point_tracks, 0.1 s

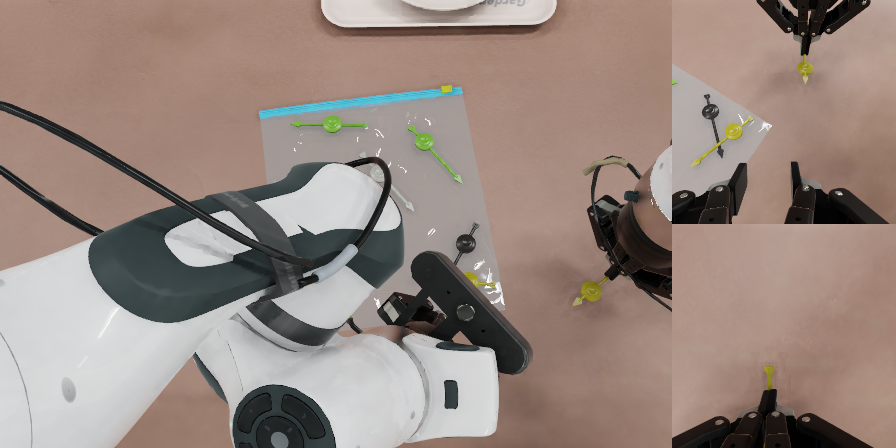R 310 50 853, 2 36 93, 61 73 -30, 2. L 131 117 783, 47 -5 88, 64 71 -31, 40. Camera 865, -2 -35 -94
0: (656.4, 230.8, 0.741)
1: (609.9, 262.0, 0.856)
2: (624.1, 277.0, 0.850)
10: (420.2, 364.0, 0.678)
11: (485.7, 362.1, 0.774)
12: (445.0, 317.7, 0.792)

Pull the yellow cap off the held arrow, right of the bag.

0: (661.7, 229.8, 0.736)
1: (615.0, 260.8, 0.851)
2: (628.3, 274.7, 0.845)
10: (461.1, 364.8, 0.694)
11: (524.1, 358.2, 0.788)
12: (484.8, 313.5, 0.805)
